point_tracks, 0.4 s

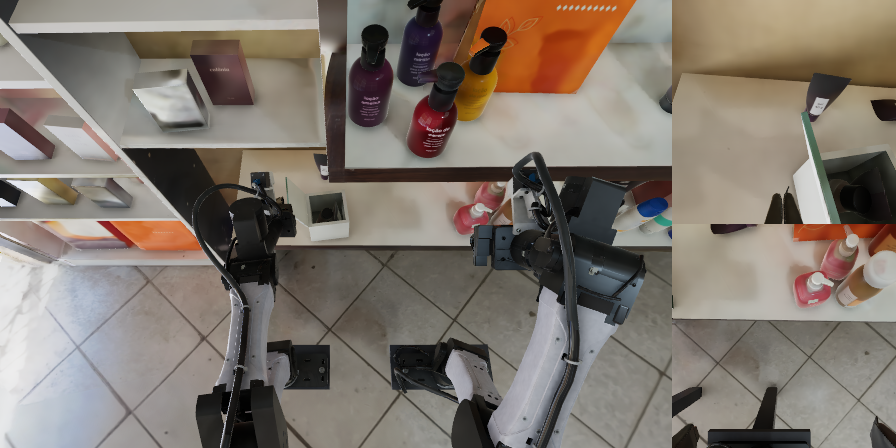R 282 28 635, 2 -9 100, 100 -2 -2, 92. L -124 -48 834, 14 -58 80, 98 -2 -19, 0. Camera 920, -1 -38 -92
0: (540.3, 252.9, 0.515)
1: (469.7, 241.3, 0.636)
2: (536.5, 240.2, 0.634)
10: (264.2, 234.8, 0.737)
11: (284.5, 202.1, 0.832)
12: (275.9, 202.4, 0.835)

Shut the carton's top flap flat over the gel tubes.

0: (540.3, 252.9, 0.515)
1: (469.7, 241.3, 0.636)
2: (536.4, 240.2, 0.634)
10: (289.2, 225.2, 0.723)
11: (307.2, 192.4, 0.816)
12: (298.3, 192.7, 0.820)
